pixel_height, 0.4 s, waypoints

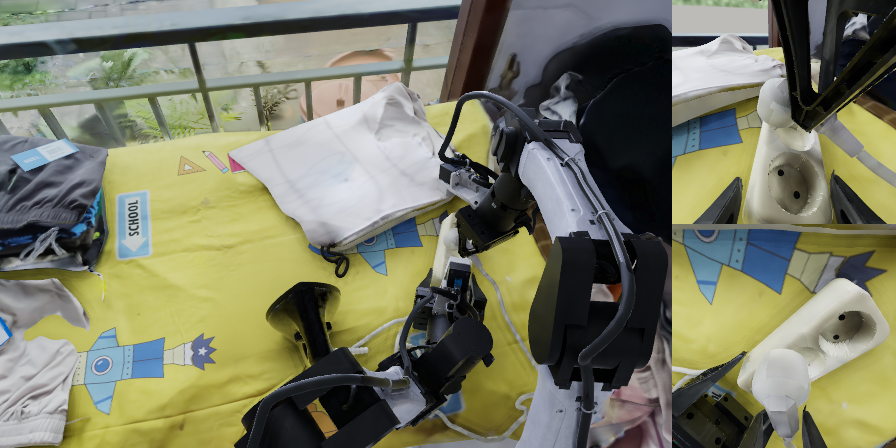R 212 771 412, -21 98 -6, 83 20 52, 25. L 187 824 382, 22 24 95, 97 -5 -22, 61. Camera 854, 0 86 51, 100 0 0

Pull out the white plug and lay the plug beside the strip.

R472249080499502499475 L446282021499498503459
